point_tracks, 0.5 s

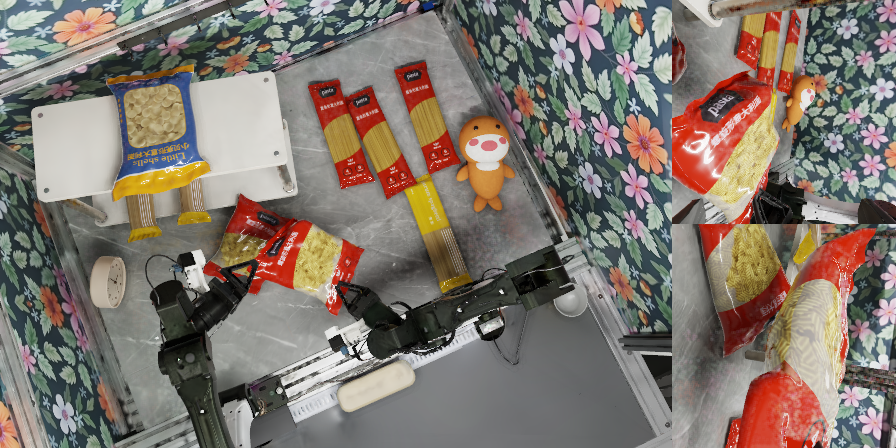R 11 141 1347, -74 -54 41, -23 -37 -90, 18. L -179 100 1227, 59 -57 57, 36 -45 -82, 82. Camera 1524, 0 -19 -98
0: (382.8, 320.5, 1.298)
1: (343.0, 290.2, 1.364)
2: (339.1, 285.4, 1.329)
10: (205.1, 312.8, 1.158)
11: (253.7, 263.8, 1.186)
12: (241.3, 283.0, 1.269)

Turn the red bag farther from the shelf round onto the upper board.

0: (400.4, 281.4, 1.272)
1: (346.9, 268.2, 1.314)
2: (344.9, 265.1, 1.283)
10: (215.5, 319.2, 1.154)
11: (271.8, 278.7, 1.175)
12: (258.3, 294.7, 1.260)
